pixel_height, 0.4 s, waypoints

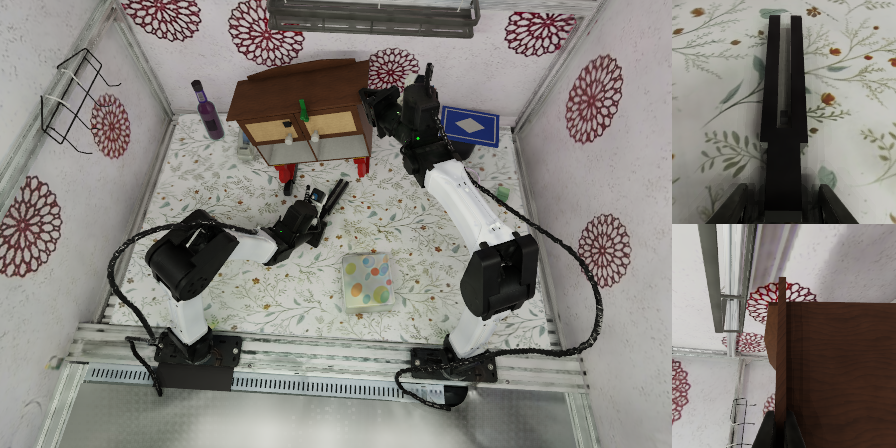R 71 585 625, -54 17 83, 26 96 -3, 6. L -40 918 488, 38 65 66, 87 0 -50, 44. Camera 935, 1 89 46, 100 -1 0

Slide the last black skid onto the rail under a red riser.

R365095350500500500494 L320218014502500499497
